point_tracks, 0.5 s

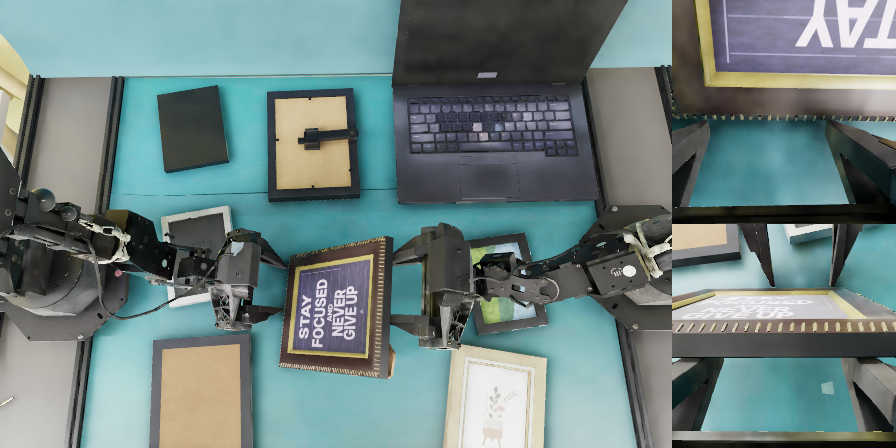R 65 88 675, -83 11 54, 7 -95 30, 65. L -92 102 819, 73 24 64, -5 95 -30, 65. Camera 830, 0 -29 -96
0: (472.1, 285.9, 0.610)
1: (383.4, 321.5, 0.663)
2: (385.9, 259.2, 0.688)
10: (214.8, 273.7, 0.742)
11: (277.6, 312.9, 0.806)
12: (282.1, 261.5, 0.832)

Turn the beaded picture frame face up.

0: (495.8, 294.2, 0.658)
1: (416.3, 327.4, 0.722)
2: (417.9, 269.8, 0.747)
10: (211.9, 274.3, 0.742)
11: (274.3, 313.7, 0.807)
12: (279.3, 262.4, 0.832)
